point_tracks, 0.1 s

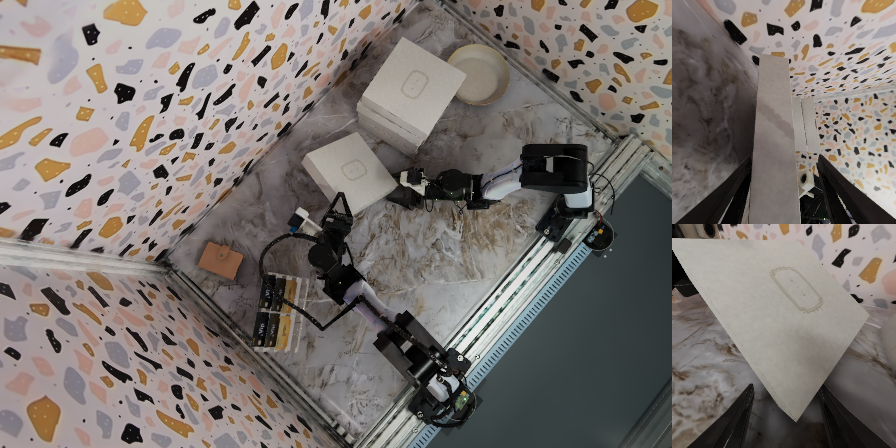R 159 -102 1170, -94 -7 32, 14 -97 18, 66. L 4 -56 1062, 12 -94 33, 23 -30 -93, 67. Camera 1164, 0 -16 -99
0: (436.0, 189.7, 1.131)
1: (390.8, 202.5, 1.162)
2: (394.2, 173.3, 1.178)
10: (331.9, 247.0, 1.022)
11: (341.7, 196.2, 1.022)
12: (333.7, 208.0, 1.102)

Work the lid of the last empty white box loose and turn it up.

0: (435.7, 190.1, 1.130)
1: (390.4, 202.5, 1.163)
2: (394.2, 173.4, 1.178)
10: (332.2, 249.2, 1.030)
11: (342.7, 199.2, 1.038)
12: (332.9, 211.9, 1.116)
